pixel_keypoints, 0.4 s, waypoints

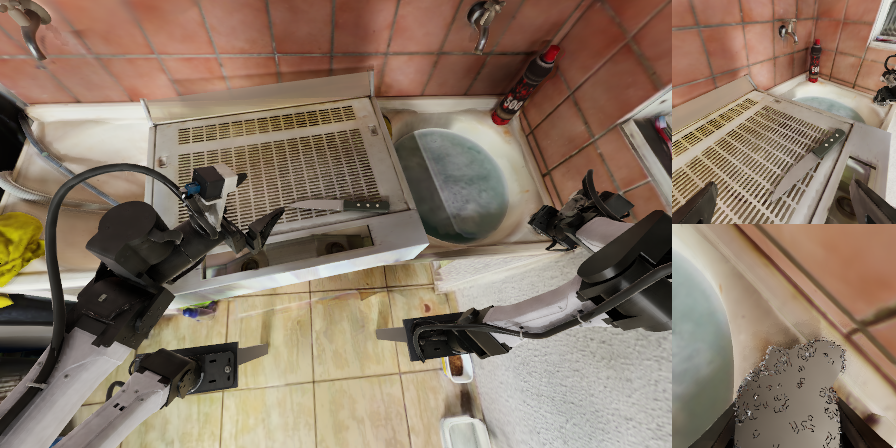R 595 -3 782, 31 -12 94, 79 58 -19, 59. L -132 -49 467, 67 -58 47, 73 65 -23, 91. Camera 722, 5 -37 -93

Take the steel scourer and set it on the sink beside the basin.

R725510505693492504716514506 L360520500446490499402427502
